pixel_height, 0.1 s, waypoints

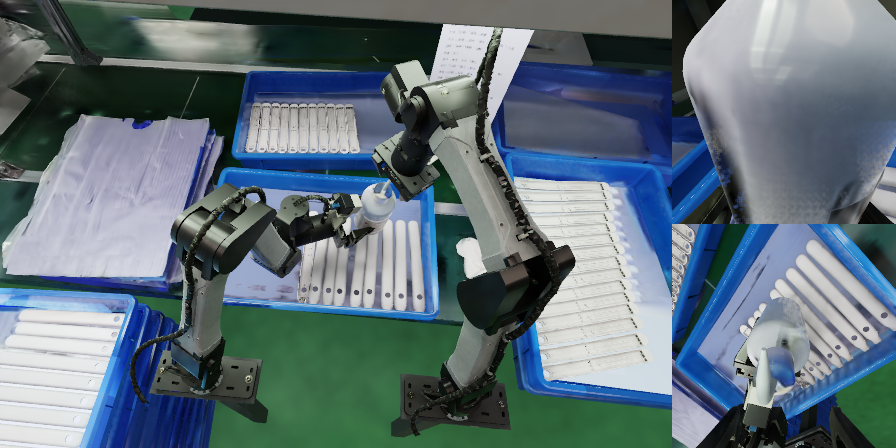R 116 564 442, -10 97 23, 59 24 -77, 59. L 83 727 483, 93 5 35, 33 21 -92, 70. Camera 874, 1 85 53, 100 -2 0

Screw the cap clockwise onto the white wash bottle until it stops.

R392178326510440485501 L367216138497500502460
